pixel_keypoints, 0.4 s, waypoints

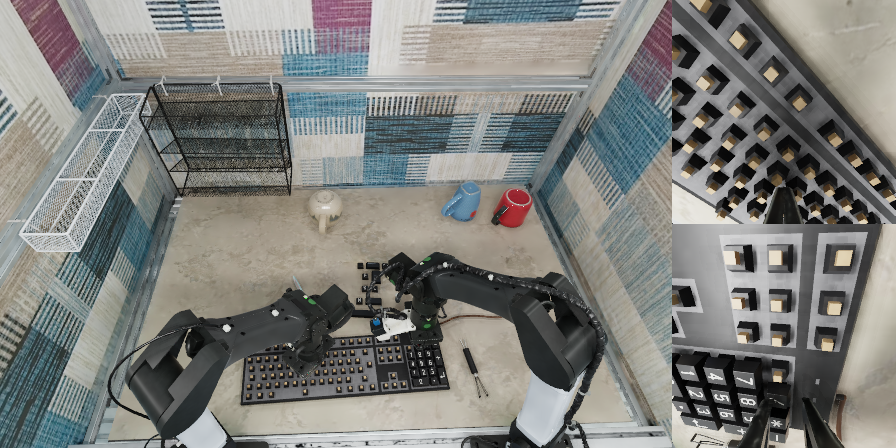R 192 271 890, 4 74 67, -6 -67 74, 22. L -56 316 865, 0 65 76, 66 -58 49, 0. Camera 899, -2 -63 -78

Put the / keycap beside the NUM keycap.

R588631497584692492579664499 L474679518481705517475715518
